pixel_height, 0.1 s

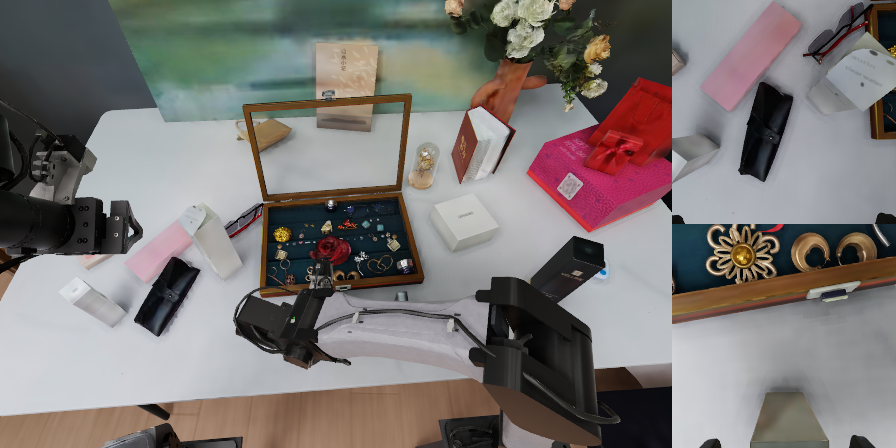R -37 633 224, 6 87 49, 100 -2 -9, 65. L -341 395 269, -2 88 48, 100 0 5, 92. Camera 696, -2 82 58, 100 2 0

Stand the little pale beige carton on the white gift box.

R323320067500500501499 L102233302
